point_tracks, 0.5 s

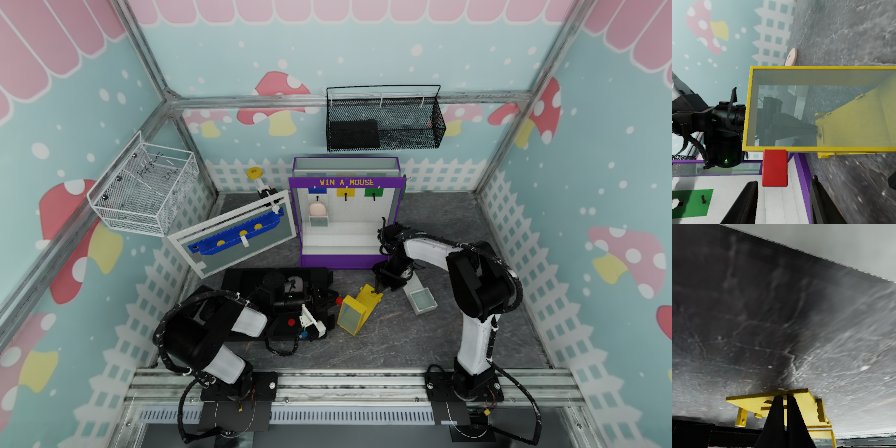R 142 220 927, -33 73 60, 54 67 -51, 0. L -8 219 818, 97 -2 23, -14 75 65, 36. Camera 881, -1 -62 -78
0: (395.3, 267.3, 0.855)
1: (376.9, 287.8, 0.932)
2: (380.6, 292.5, 0.922)
10: (291.9, 302.1, 0.790)
11: (331.9, 303.9, 0.837)
12: (334.5, 293.0, 0.800)

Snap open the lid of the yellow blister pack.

0: (394.7, 268.3, 0.859)
1: (377.2, 288.7, 0.937)
2: (380.9, 293.4, 0.927)
10: (289.0, 300.3, 0.788)
11: (329.4, 301.0, 0.835)
12: (331.5, 290.5, 0.796)
